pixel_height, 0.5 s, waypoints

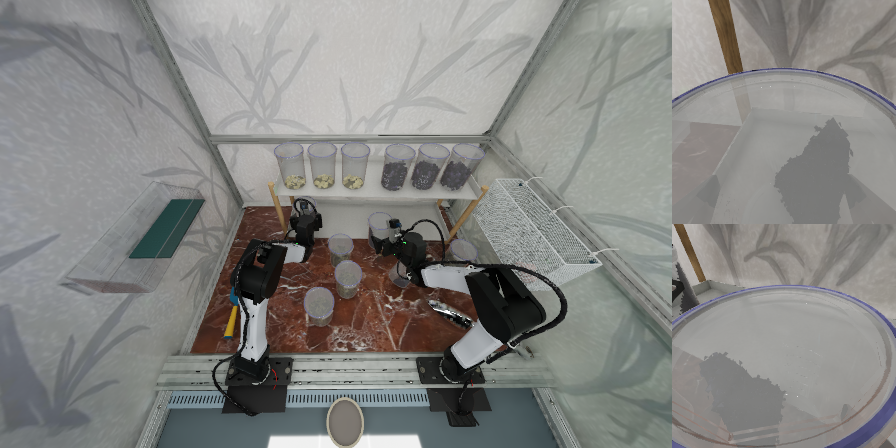R 190 668 501, -40 30 87, 91 2 41, 85. L -135 673 619, -13 20 97, 99 0 14, 87. Camera 802, 0 77 64, 100 0 0

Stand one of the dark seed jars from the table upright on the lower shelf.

R384229160509503502459 L305214127501499500459
